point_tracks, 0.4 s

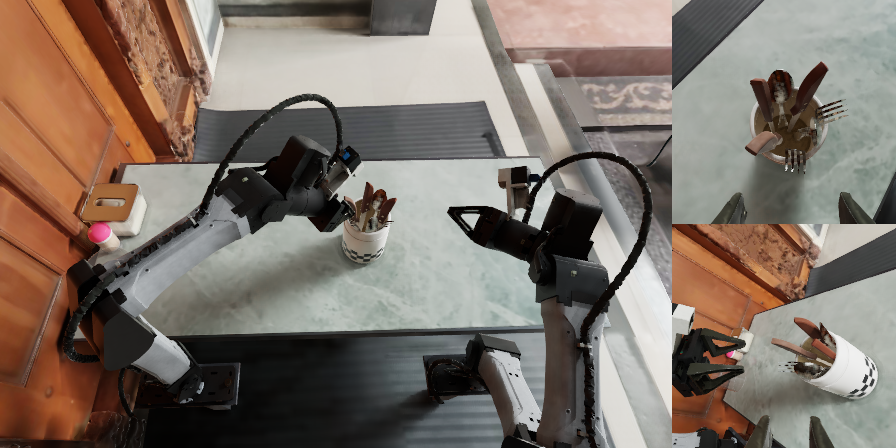R 221 -19 695, -68 -39 62, 63 13 77, 24. L 9 -39 754, 54 2 84, 62 66 -42, 56. Camera 892, 1 -51 -86
0: (521.6, 241.1, 0.620)
1: (452.4, 211.6, 0.678)
2: (461.7, 215.2, 0.712)
10: (303.0, 199.8, 0.654)
11: (352.5, 217.0, 0.738)
12: (328.7, 192.5, 0.770)

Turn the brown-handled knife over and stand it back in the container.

0: (521.6, 241.2, 0.620)
1: (452.4, 211.6, 0.678)
2: (461.7, 215.1, 0.711)
10: (287.2, 213.3, 0.629)
11: (340.2, 226.9, 0.715)
12: (315.2, 201.6, 0.746)
